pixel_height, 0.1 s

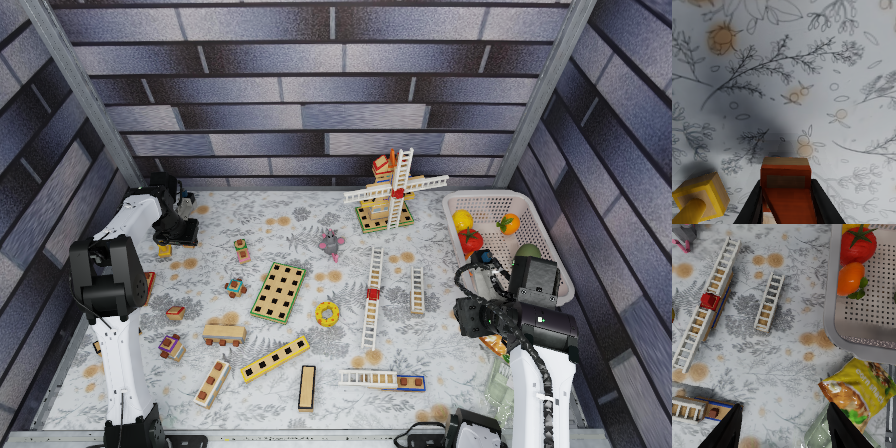R 266 671 338, -10 82 56, 99 0 16, 58. L -415 840 628, 2 97 24, 100 0 -8, 31. Camera 874, 0 77 64, 100 0 0

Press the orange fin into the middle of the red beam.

R471309202500500500501 L187249065500496500469
